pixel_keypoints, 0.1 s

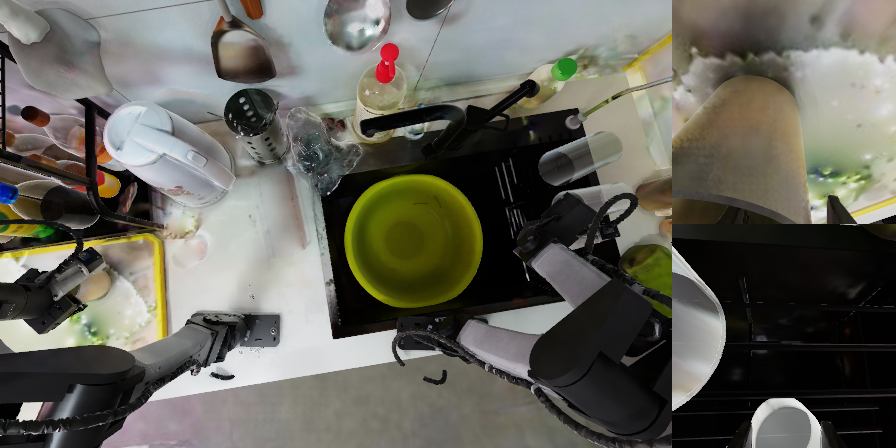R 503 44 693, 70 7 71, 14 96 -23, 37. L -523 150 593, -15 22 96, 75 66 -4, 45. Camera 873, -2 -13 -99

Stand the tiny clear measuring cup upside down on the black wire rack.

R704527503712523498715535511 L191614509255628506235598509
